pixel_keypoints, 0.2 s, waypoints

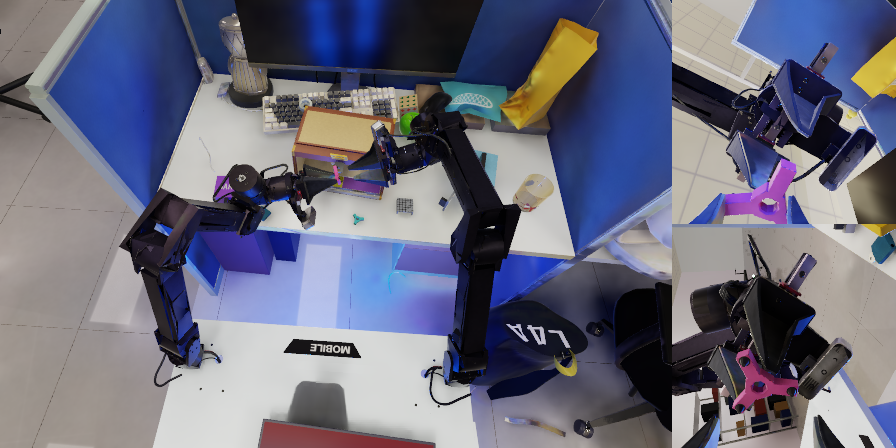R 46 -117 819, -96 24 14, 23 44 87, 43. L -10 -99 817, 98 -15 -9, 1 -47 88, 32. Camera 908, 2 -48 -88

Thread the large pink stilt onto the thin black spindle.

R573402500518409496523436503 L444447501496429495495440506
